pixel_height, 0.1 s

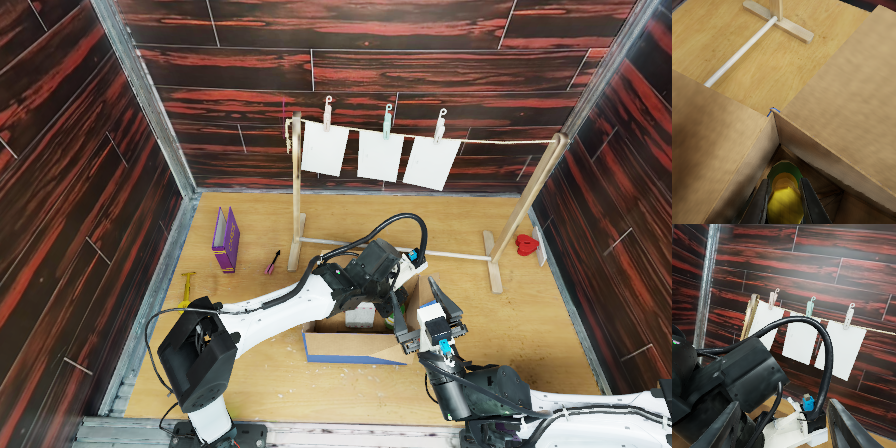R 129 535 284, -30 -27 92, 95 -21 25, 65. L 146 720 381, 62 72 32, 48 -2 -88, 22. Camera 893, 0 78 63, 100 0 0

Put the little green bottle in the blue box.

R413291359500500500501 L400293161499500502490
